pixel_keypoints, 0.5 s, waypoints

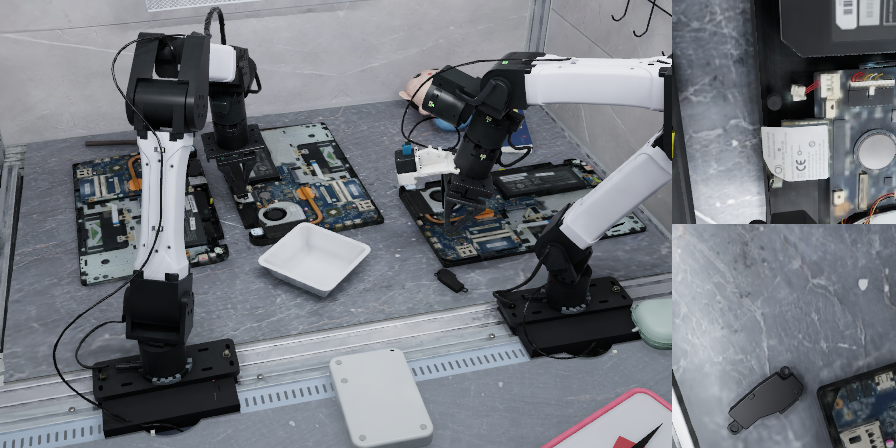R 176 -14 1312, -27 77 58, 3 -59 81, 55. L -175 -83 1512, 2 69 72, 96 -21 17, 24. Camera 880, 0 -81 -58

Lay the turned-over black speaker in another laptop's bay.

R651406498635528496630483500 L396361502411440498389444499
